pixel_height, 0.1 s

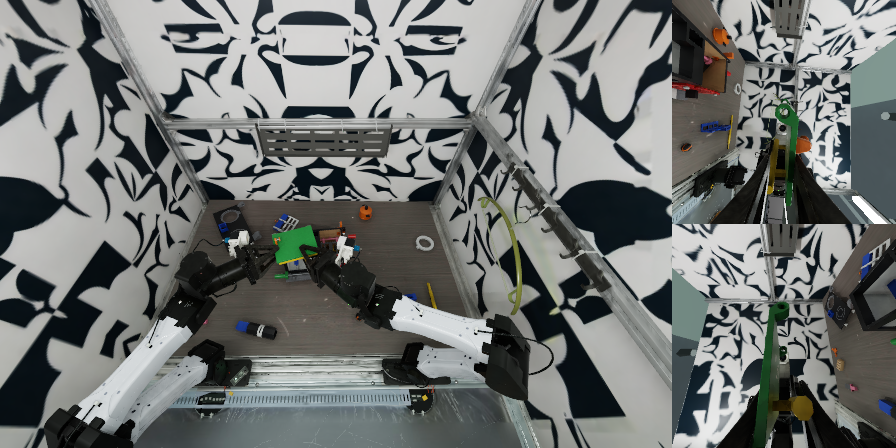R -76 563 362, -73 3 68, 3 100 -1, 30. L -156 562 362, 85 1 53, 0 -100 2, 27. Camera 891, 1 77 63, 100 -1 0

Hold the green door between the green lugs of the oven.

R305252329500500500470 L277249339503500498501
